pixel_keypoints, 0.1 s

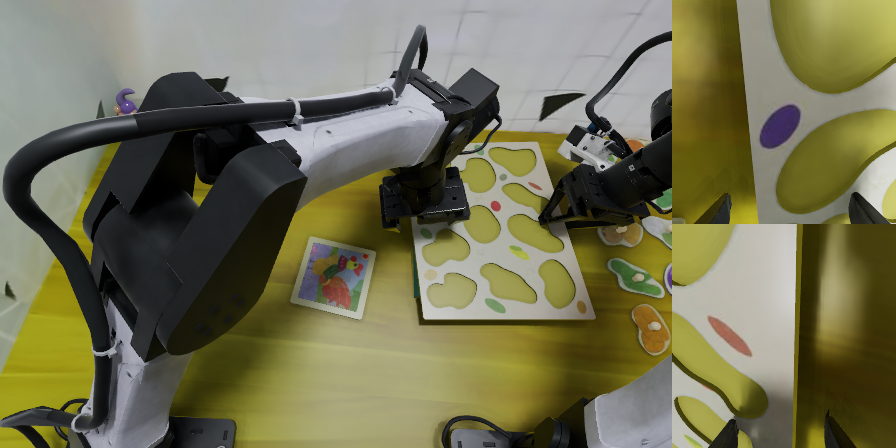R 338 -6 571, -33 43 84, 94 13 31, 49. L 132 -3 570, 23 43 87, 97 -13 -19, 69. Camera 549, -1 -44 -90

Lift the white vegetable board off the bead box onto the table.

R790428500695487498727497498 L597431491630488490569500494
